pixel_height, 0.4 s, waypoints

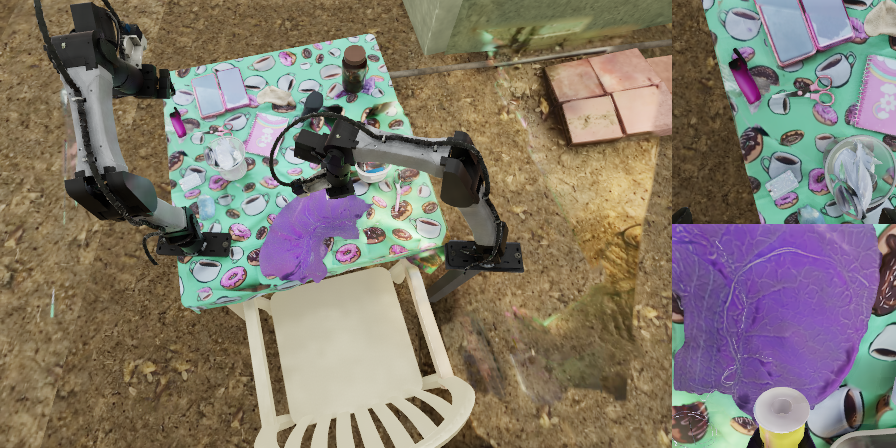R -1 891 435, -6 100 -1, -24 -1 97, 16. L -427 696 601, 2 89 45, 100 -2 -2, 93. Camera 997, 0 93 36, 100 0 0

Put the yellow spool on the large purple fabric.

R327210058501502494486 L152091301
